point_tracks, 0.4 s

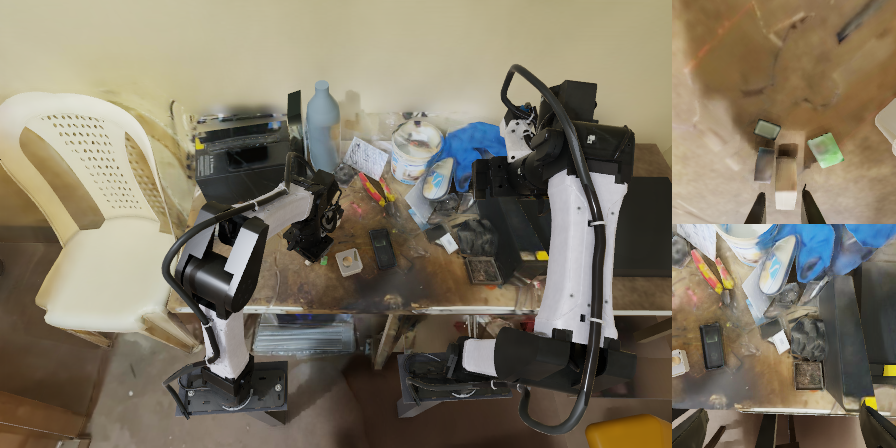R 291 -68 671, 0 6 100, 100 -3 0, 92. L -64 78 911, -1 55 84, 79 51 -33, 19. Camera 845, 0 -53 -85
0: (534.9, 172.5, 0.551)
1: (468.1, 186.7, 0.671)
2: (530.9, 185.0, 0.671)
10: (306.7, 229.9, 0.811)
11: (315.9, 260.8, 0.905)
12: (303.5, 252.0, 0.918)

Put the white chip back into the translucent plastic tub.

0: (534.9, 172.5, 0.551)
1: (468.1, 186.6, 0.671)
2: (530.9, 185.0, 0.671)
10: (306.7, 229.9, 0.811)
11: (314.2, 259.6, 0.907)
12: (305.2, 253.2, 0.916)
